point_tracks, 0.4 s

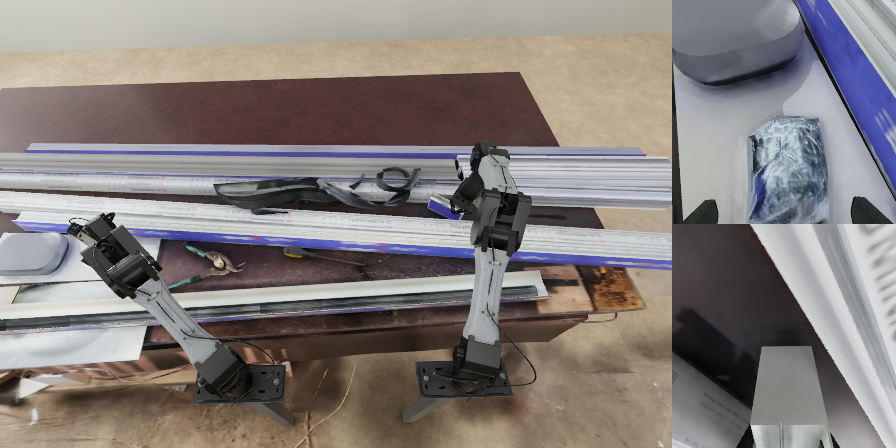R 388 -51 1125, -12 48 87, -59 66 -45, 30. L -729 85 1076, -77 12 63, 31 -79 53, 76. Camera 974, -2 -56 -83
0: (473.7, 186.6, 1.021)
1: (459.9, 203.1, 1.136)
2: (453.1, 213.1, 1.113)
10: (113.7, 248.3, 1.001)
11: (109.3, 238.8, 1.102)
12: (88.5, 264.8, 1.050)

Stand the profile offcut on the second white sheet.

0: (472.4, 174.2, 0.931)
1: (454.4, 196.0, 1.040)
2: (452.2, 200.7, 1.031)
10: (124.1, 246.8, 0.924)
11: (128.0, 232.1, 1.035)
12: (99.9, 256.2, 0.989)
